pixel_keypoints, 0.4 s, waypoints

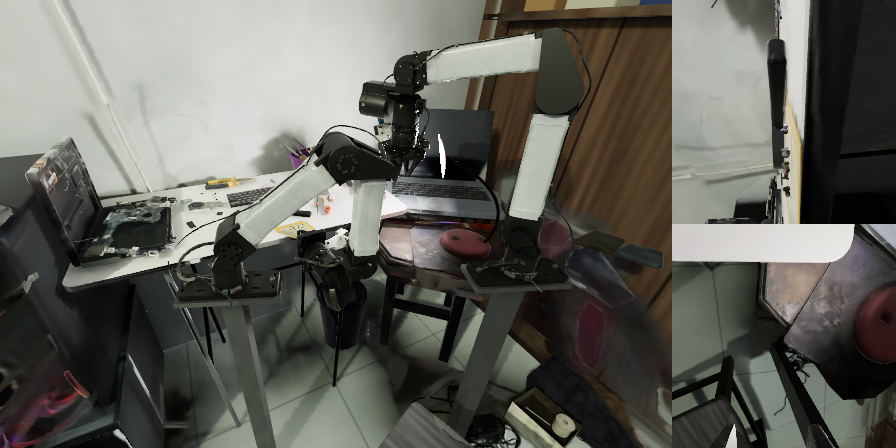R 161 -123 785, 8 70 71, 91 -33 23, 35. L -91 31 838, -45 -42 79, 2 88 48, 15. Camera 589, 0 -85 -52

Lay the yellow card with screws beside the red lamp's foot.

R568361500554432499575420501 L484551499466522495466512503
